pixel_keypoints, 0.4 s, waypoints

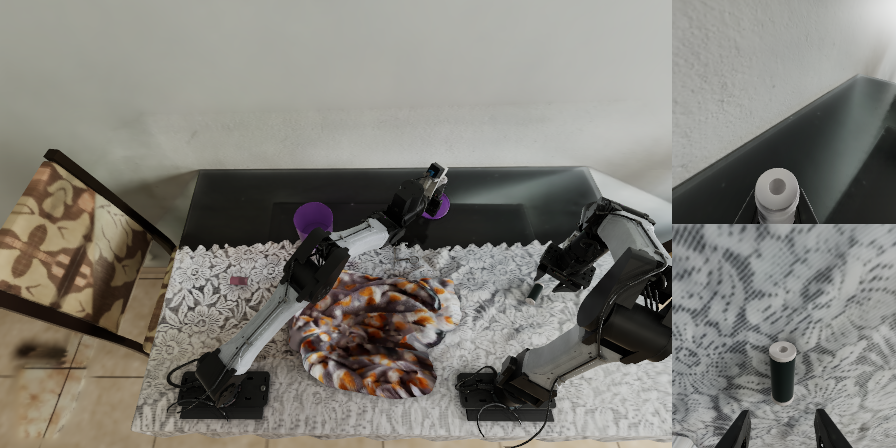R 504 140 838, -7 60 80, 77 54 -34, 43. L 294 -112 983, 72 -51 47, 69 61 -39, 20. Camera 869, -2 -51 -86

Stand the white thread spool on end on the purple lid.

R728558564689589548710609552 L576481526605454529598447521
